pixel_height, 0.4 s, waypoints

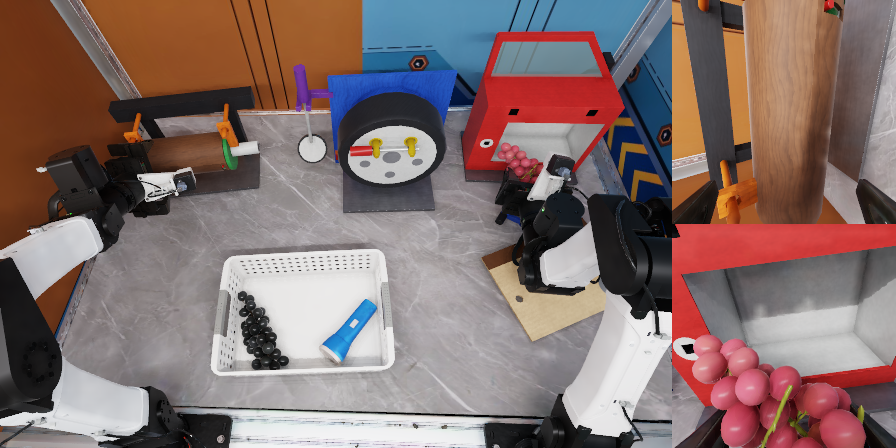R 357 652 484, 15 14 98, 98 11 -17, 79. L -389 577 477, 9 48 87, 5 87 -49, 98. Camera 720, -5 86 50, 100 6 0

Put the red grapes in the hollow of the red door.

R530166094510497499459 L157168143500500500501
